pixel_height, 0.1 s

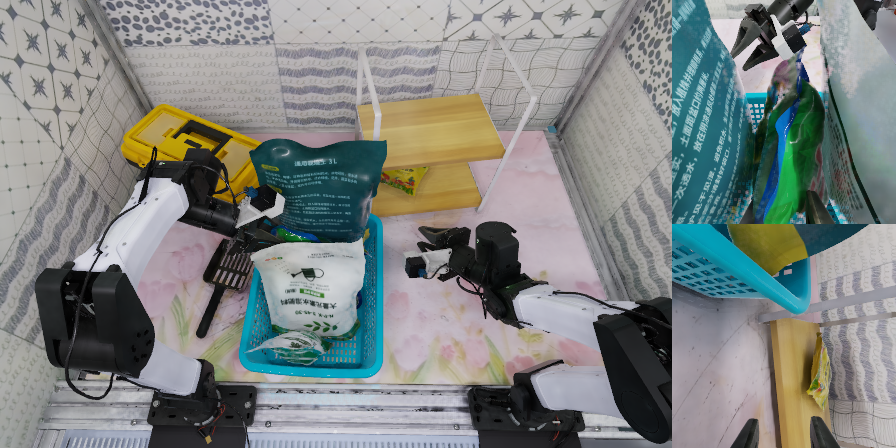R 167 733 440, -57 40 72, 3 -86 51, 34. L -112 627 379, 86 50 -8, -9 0 -100, 26. Camera 842, -2 84 55, 100 3 0

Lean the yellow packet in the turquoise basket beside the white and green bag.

R431215126519507489501 L284239215500500500495
